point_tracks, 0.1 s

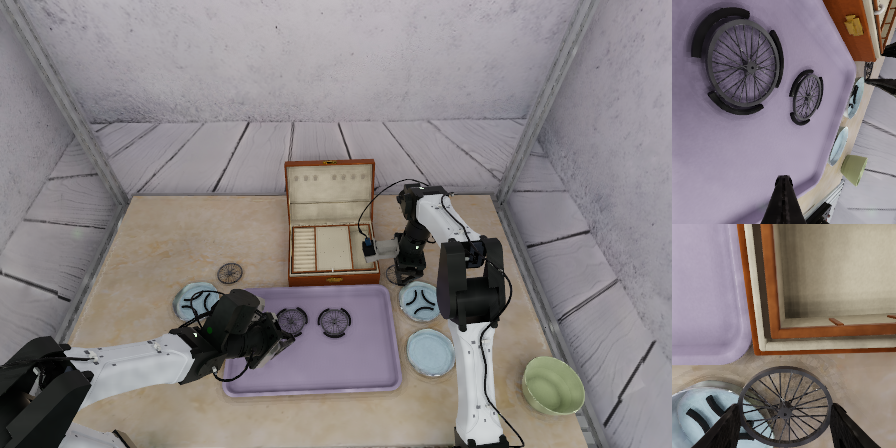R 162 121 998, -15 71 69, 0 -69 72, 64. L -99 245 846, 63 17 76, 60 -72 -34, 0. Camera 869, 1 -66 -75
0: (414.1, 239.6, 0.916)
1: (402.3, 285.4, 0.968)
2: (398.4, 259.5, 1.029)
10: (244.6, 341.7, 0.755)
11: (292.4, 335.8, 0.842)
12: (287.1, 341.6, 0.849)

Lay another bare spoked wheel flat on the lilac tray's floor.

0: (419.3, 243.8, 0.875)
1: (408.7, 289.2, 0.935)
2: (400.0, 262.7, 0.987)
10: (245.1, 342.1, 0.760)
11: (291.8, 336.2, 0.849)
12: (286.6, 342.3, 0.855)
